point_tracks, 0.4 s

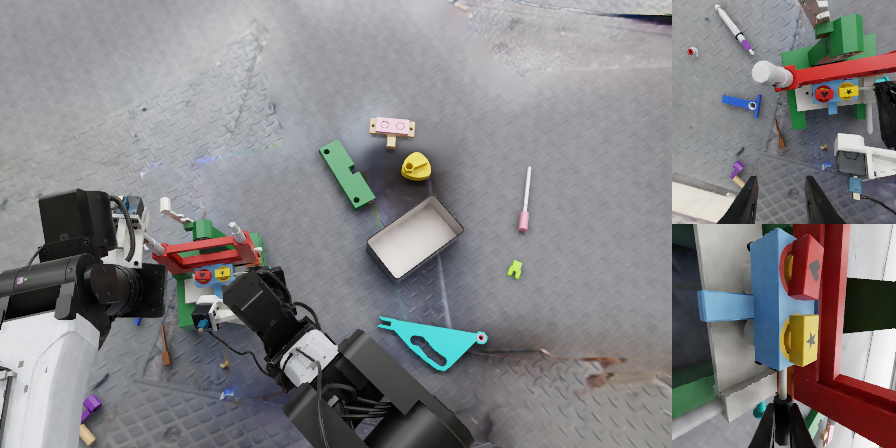R -137 88 799, -34 -39 85, -10 -89 -44, 12. L -271 90 638, -14 13 98, 99 5 14, 36. Camera 875, 0 -36 -93
0: (272.6, 312.9, 0.697)
1: (258.5, 282.3, 0.806)
2: (255.3, 266.8, 0.792)
10: (111.2, 290.1, 0.520)
11: (161.5, 289.6, 0.642)
12: (119.3, 288.5, 0.634)

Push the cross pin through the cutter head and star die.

0: (268.1, 313.2, 0.695)
1: (253.6, 279.8, 0.802)
2: (251.7, 270.1, 0.793)
10: (111.2, 290.1, 0.520)
11: (161.7, 289.6, 0.642)
12: (119.0, 288.5, 0.634)
